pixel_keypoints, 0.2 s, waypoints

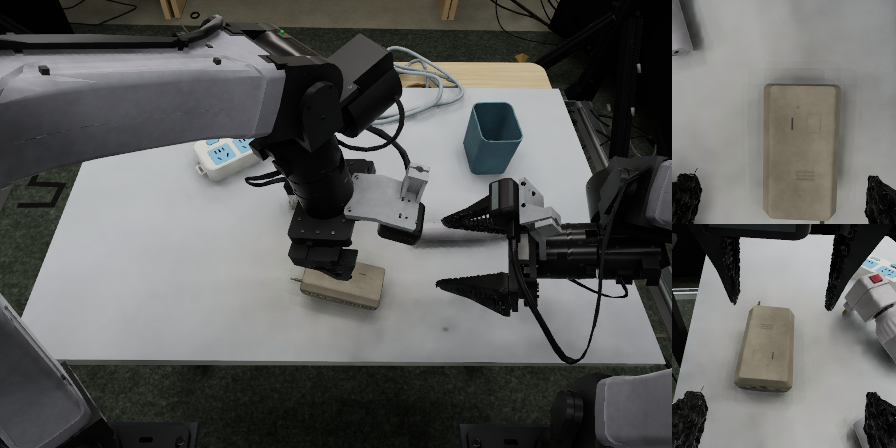R 129 32 532, -92 3 39, 18 -85 49, 78. L 14 22 552, 26 56 79, -22 83 -52, 82. Camera 567, 1 -56 -83

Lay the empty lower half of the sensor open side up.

R734539493612599484617486491 L489460540493611534511500540
